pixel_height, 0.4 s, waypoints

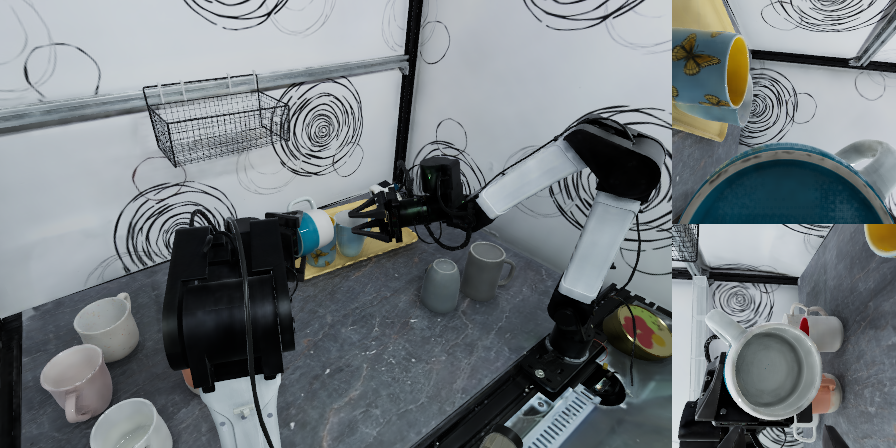R 42 416 665, -98 18 -2, 17 98 9, 41. L -74 424 626, 37 10 93, -3 -99 12, 86. Camera 615, 0 54 84, 100 0 0

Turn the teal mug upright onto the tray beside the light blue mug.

R356221199500500500499 L300219225515502503459
